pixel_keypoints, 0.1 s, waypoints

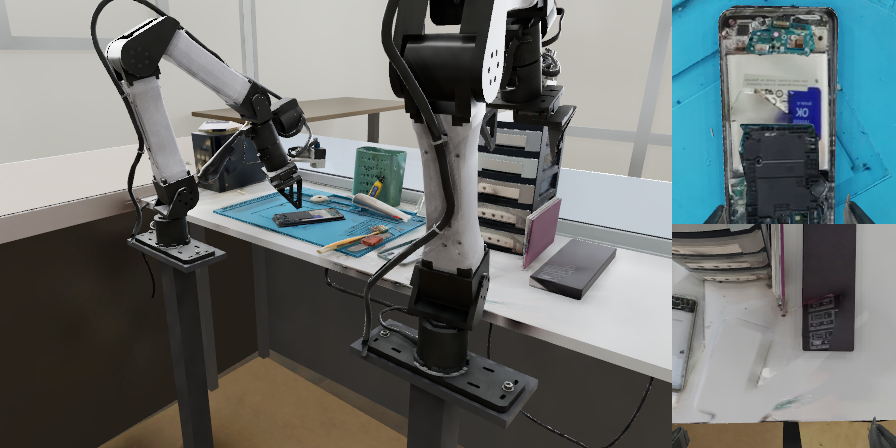R 291 -122 771, 26 75 60, 76 22 -61, 92. L -100 -56 1150, 36 84 42, 35 30 -89, 56. Camera 380, 0 -94 -33

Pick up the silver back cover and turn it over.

R641320561620408555682424557 L432360493463431488451424494
